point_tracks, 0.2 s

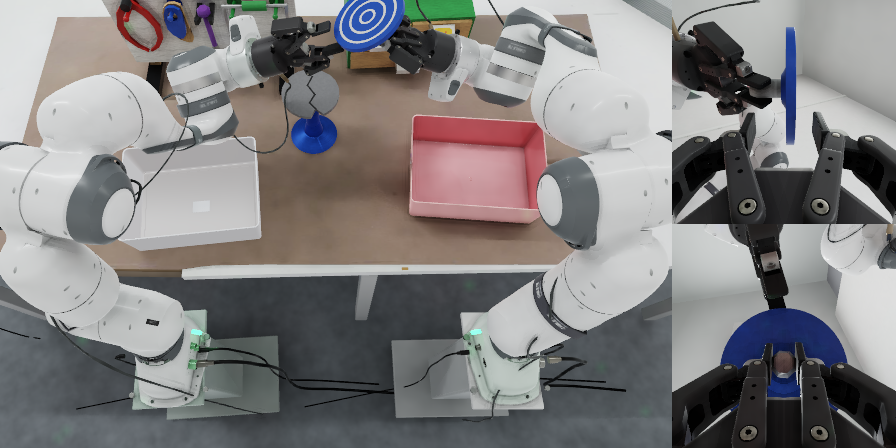R 71 -353 896, -89 -9 -45, 14 88 -45, 23. L -6 -347 901, 88 -9 -46, -46 -33 -83, 54. Camera 1110, -1 -38 -92
0: (426.7, 49.2, 0.950)
1: (372.3, 25.0, 0.906)
2: (376.5, 41.5, 0.887)
10: (279.3, 53.9, 0.955)
11: (323.3, 24.3, 0.870)
12: (341.9, 50.1, 0.931)

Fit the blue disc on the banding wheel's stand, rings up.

0: (426.3, 49.3, 0.952)
1: (372.9, 29.4, 0.903)
2: (374.8, 37.0, 0.894)
10: (286.0, 47.4, 0.951)
11: (330.0, 14.2, 0.866)
12: (348.9, 41.0, 0.925)
